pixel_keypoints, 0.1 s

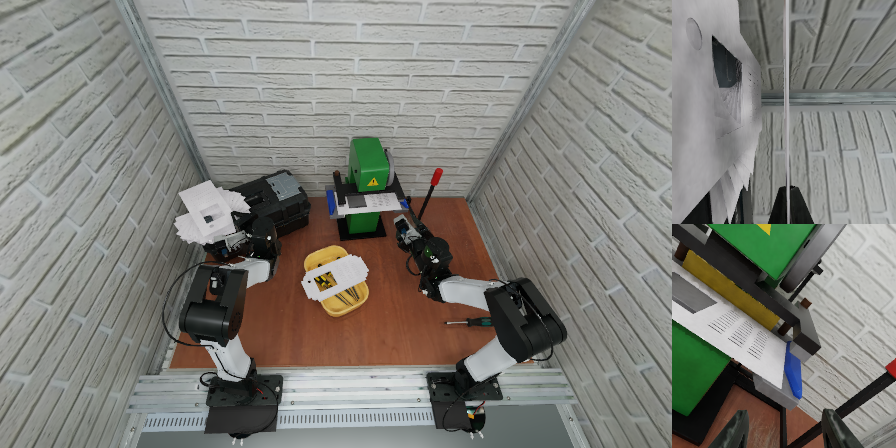R 228 -13 884, -21 -77 60, 78 -50 -37, 45. L -320 -29 860, -74 -54 40, 3 -62 -78, 2. Camera 900, 3 -62 -79

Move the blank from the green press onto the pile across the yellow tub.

R559548525544513540554492509 L423518500399484504401489496
